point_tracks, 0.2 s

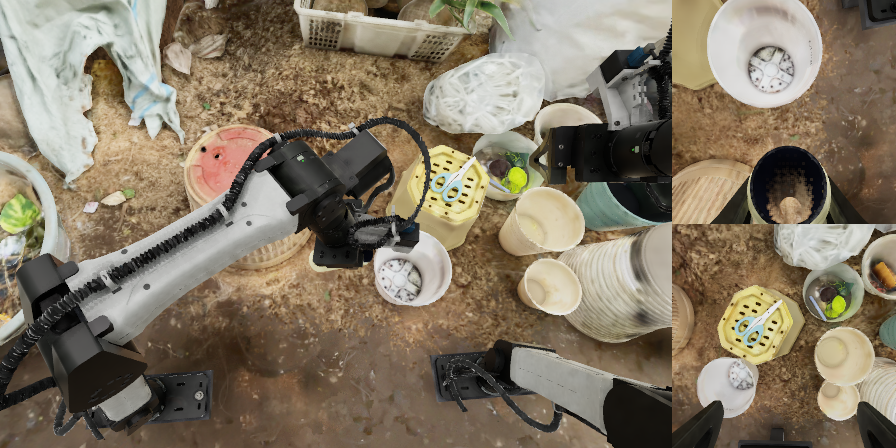R 323 -90 480, -7 -11 99, 100 -4 6, 94. L 29 47 576, 31 43 85, -12 90 -41, 44. Camera 801, 4 -37 -93
0: (655.2, 149.5, 0.361)
1: (530.5, 160.0, 0.476)
2: (609.5, 157.7, 0.483)
10: (330.6, 220.3, 0.474)
11: (351.7, 270.6, 0.563)
12: (355.6, 234.5, 0.589)

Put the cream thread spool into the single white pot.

0: (655.3, 149.6, 0.360)
1: (530.5, 160.0, 0.476)
2: (609.5, 157.7, 0.483)
10: (364.8, 215.7, 0.468)
11: (390.0, 252.2, 0.562)
12: (391.0, 240.6, 0.570)
